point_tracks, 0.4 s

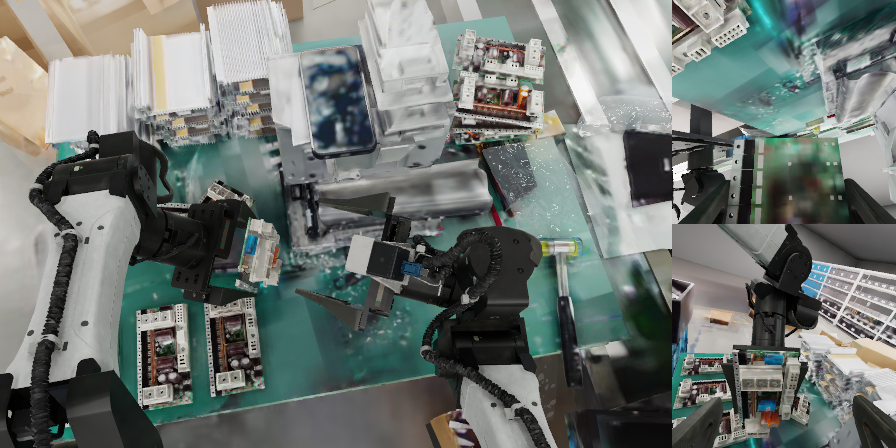R -19 26 576, -97 -23 10, 24 -97 7, 94. L -104 47 687, 67 26 70, 18 -97 18, 77. Camera 802, 0 -41 -91
0: (429.5, 275.6, 0.564)
1: (305.2, 300.5, 0.572)
2: (331.3, 196.4, 0.580)
10: (170.4, 239.0, 0.603)
11: (261.8, 224.4, 0.696)
12: (245.5, 299.5, 0.678)

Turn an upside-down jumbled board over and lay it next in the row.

0: (425.9, 281.2, 0.565)
1: (304.0, 316.7, 0.569)
2: (320.9, 209.5, 0.571)
10: (170.0, 245.0, 0.591)
11: (272.4, 225.9, 0.659)
12: (262.4, 288.1, 0.658)
